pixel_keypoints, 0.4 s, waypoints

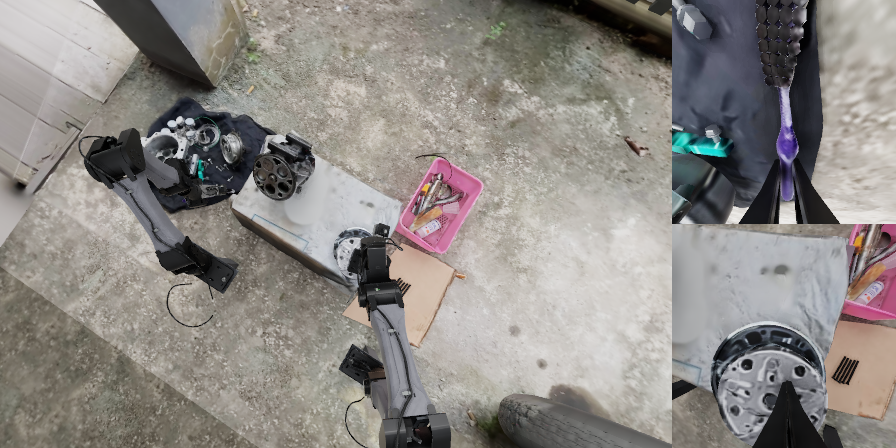R 85 85 807, -2 -27 96, 95 30 11, 0. L -536 -110 1122, -12 6 99, 21 98 -3, 13. Camera 1119, 0 -18 -98

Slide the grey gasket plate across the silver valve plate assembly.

R536568511526541510532544510 L352446471366457475364449474
